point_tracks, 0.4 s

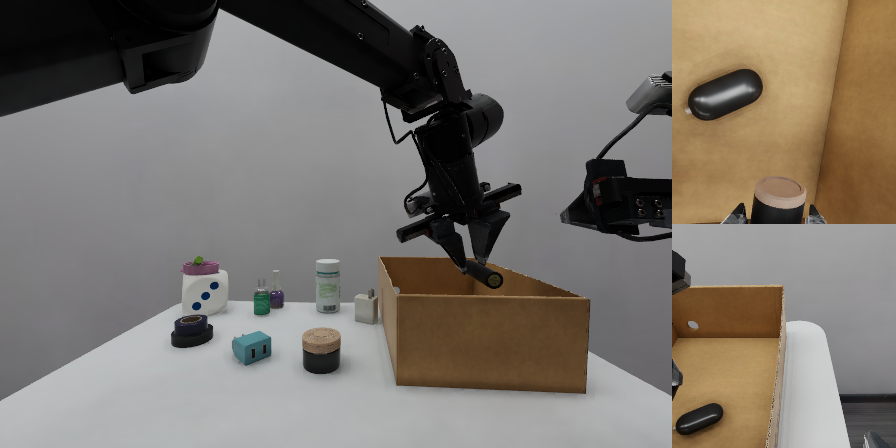R 281 -5 276, 0 22 98, 100 4 -1, 83. L 185 52 380, 34 89 31, 93 -37 6, 21. Camera 194, -1 -100 -3
0: (825.3, 169.6, 0.159)
1: (565.4, 216.7, 0.276)
2: (669.8, 220.7, 0.275)
10: (452.8, 180.1, 0.343)
11: (484.3, 256.5, 0.381)
12: (457.3, 267.8, 0.379)

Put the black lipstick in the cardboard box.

0: (825.3, 169.6, 0.159)
1: (565.4, 216.6, 0.276)
2: (669.7, 220.6, 0.275)
10: (462.0, 246.1, 0.347)
11: (487.3, 319.8, 0.381)
12: (474.1, 325.3, 0.380)
